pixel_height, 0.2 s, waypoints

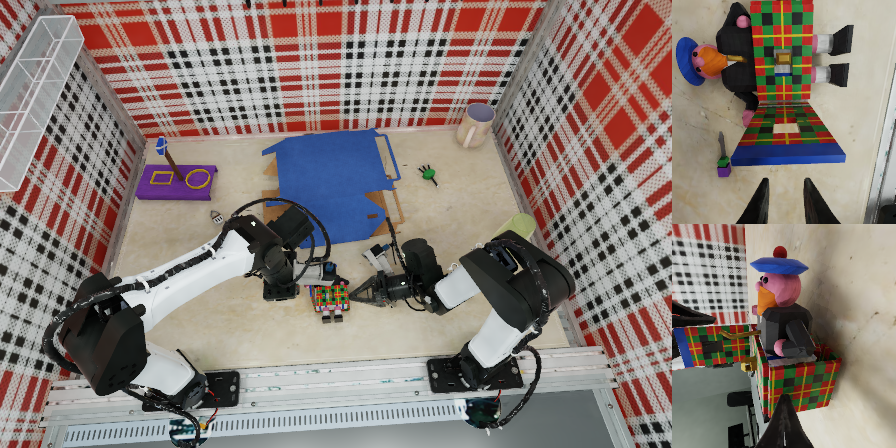R 42 824 295, -93 35 -7, 34 93 9, 0. L -100 765 289, 16 99 -1, 5 -2 -100, 26. Camera 874, 0 86 52, 100 0 0

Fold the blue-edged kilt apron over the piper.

R354296050 L299286111505499498499
